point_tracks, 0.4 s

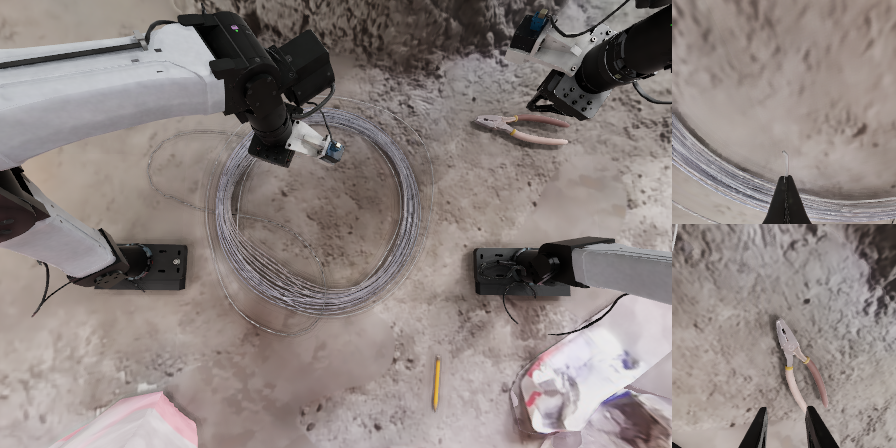R 336 -208 418, -1 -11 99, 53 -84 -9, 29. L -99 -146 508, 0 8 100, -33 94 -8, 1. Camera 559, -2 -8 -100
0: (623.6, 58.1, 0.299)
1: (531.7, 110.4, 0.421)
2: (549.6, 83.9, 0.416)
10: (271.2, 121.7, 0.389)
11: (284.6, 155.5, 0.507)
12: (288.2, 145.8, 0.509)

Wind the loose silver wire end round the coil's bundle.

0: (623.6, 58.0, 0.299)
1: (531.5, 110.5, 0.420)
2: (549.6, 83.7, 0.416)
10: (280.9, 138.1, 0.392)
11: (291.7, 167.7, 0.511)
12: (295.9, 158.8, 0.513)
